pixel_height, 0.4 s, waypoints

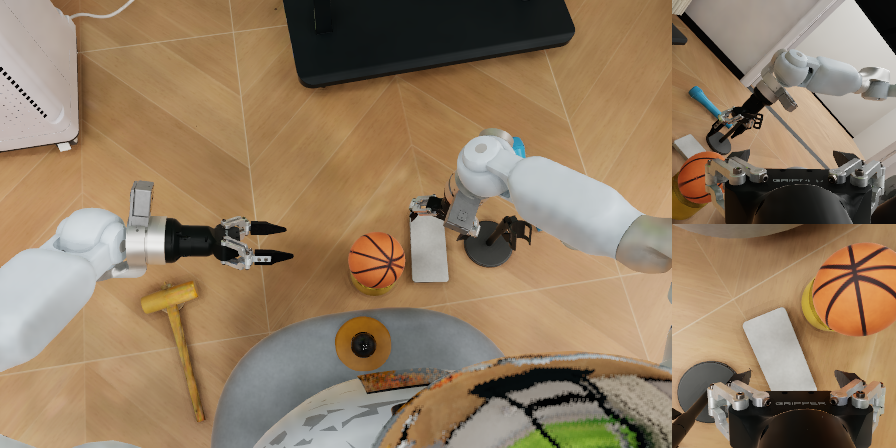R 207 1120 377, -12 99 -4, -92 -10 37, 100. L -75 866 271, 98 21 5, 19 -72 -66, 100. Camera 1244, 0 94 33, 100 0 0

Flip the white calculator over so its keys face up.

R434226102506462488501 L295236444479486475501
